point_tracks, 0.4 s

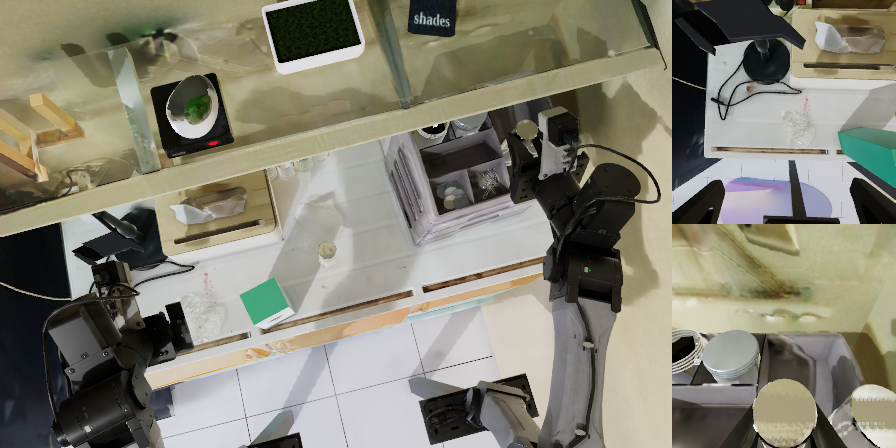R 277 -128 860, -27 -79 55, 96 -29 6, 31. L -272 138 826, -12 -22 97, 96 -26 6, 92. Camera 1096, 0 -22 -98
0: (562.5, 199.7, 0.794)
1: (506.8, 142.1, 0.858)
2: (539.3, 132.5, 0.861)
10: (125.4, 359.2, 0.710)
11: (183.0, 310.6, 0.830)
12: (105.6, 332.3, 0.823)

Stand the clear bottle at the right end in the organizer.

0: (561.7, 200.6, 0.798)
1: (511.5, 140.9, 0.861)
2: (536.9, 134.1, 0.864)
10: (125.4, 359.3, 0.710)
11: (183.1, 310.7, 0.830)
12: (105.7, 332.2, 0.823)
